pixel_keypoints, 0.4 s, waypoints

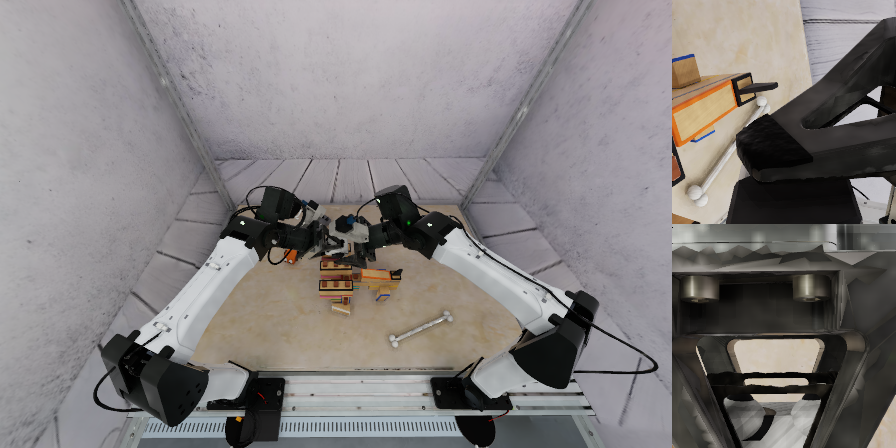R 6 59 577, -85 27 46, -3 -88 47, 84. L 0 59 573, 86 22 46, 51 -42 -75, 32. Camera 784, 0 -65 -76

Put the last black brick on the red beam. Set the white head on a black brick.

R545517500503551517502517485 L457520500502531521498535479
